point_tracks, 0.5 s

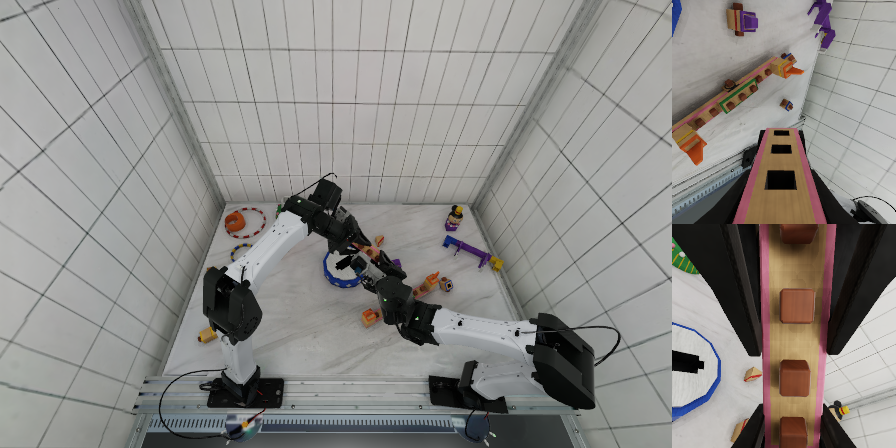R 122 96 778, -9 -66 75, 64 -61 -46, 31. L 77 63 760, 77 43 47, 63 -62 -46, 31. Camera 893, 0 -65 -76
0: (388.2, 292.9, 0.688)
1: (372.0, 262.5, 0.790)
2: (384.8, 252.6, 0.767)
10: (330.3, 228.3, 0.704)
11: (369.8, 241.2, 0.749)
12: (357.5, 251.8, 0.772)

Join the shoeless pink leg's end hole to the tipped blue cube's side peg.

0: (389.0, 292.4, 0.688)
1: (371.1, 263.1, 0.792)
2: (387.0, 250.9, 0.764)
10: (331.0, 228.0, 0.704)
11: (366.3, 243.7, 0.758)
12: (361.4, 247.8, 0.767)
